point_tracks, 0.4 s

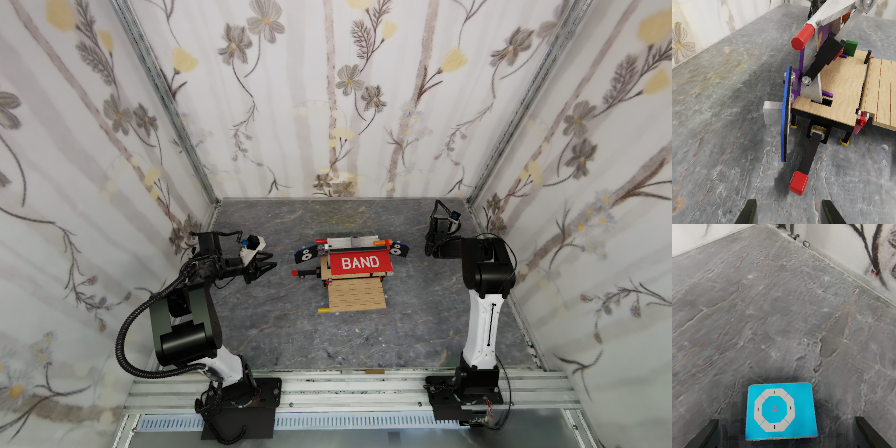R 443 45 1105, 52 -15 84, 78 48 -40, 72. L -208 117 875, 82 -8 57, 46 68 -57, 35. Camera 893, 1 -64 -77
0: (439.7, 241.0, 1.004)
1: (435.2, 229.6, 1.123)
2: (456.6, 240.8, 1.086)
10: (232.0, 266.9, 0.807)
11: (273.7, 267.2, 0.860)
12: (268.1, 254.2, 0.891)

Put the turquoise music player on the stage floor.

0: (440.8, 239.7, 1.012)
1: (435.2, 228.1, 1.132)
2: (456.8, 238.8, 1.097)
10: (232.0, 266.9, 0.807)
11: (273.7, 267.3, 0.859)
12: (268.0, 254.1, 0.891)
